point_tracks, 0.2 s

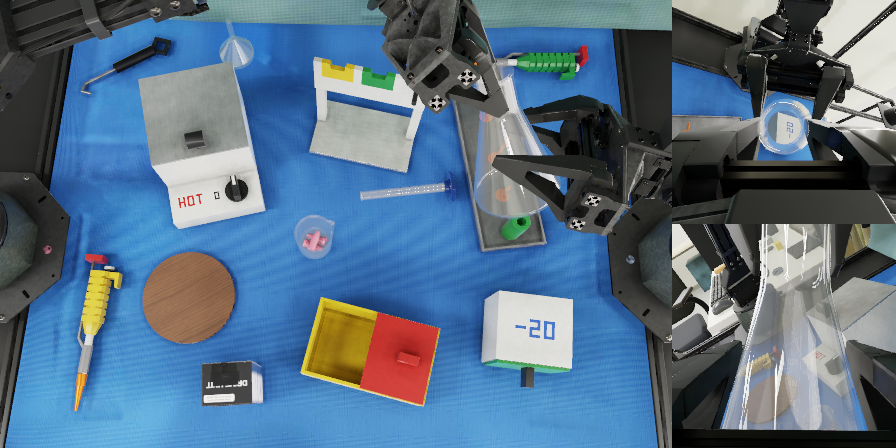R 164 -80 575, -96 -26 4, 22 -69 69, 56. L 144 -119 542, 76 51 40, -7 68 -73, 35. Camera 819, 1 -27 -96
0: (633.0, 172.7, 0.570)
1: (507.9, 165.1, 0.549)
2: (509.7, 117.4, 0.601)
10: (400.5, 2.8, 0.494)
11: (500.2, 107.5, 0.522)
12: (492.7, 75.5, 0.562)

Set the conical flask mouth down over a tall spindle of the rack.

0: (633.0, 172.6, 0.570)
1: (508.3, 151.2, 0.563)
2: (509.2, 129.2, 0.588)
10: (400.6, 2.5, 0.494)
11: (501.5, 112.7, 0.516)
12: (491.5, 70.7, 0.568)
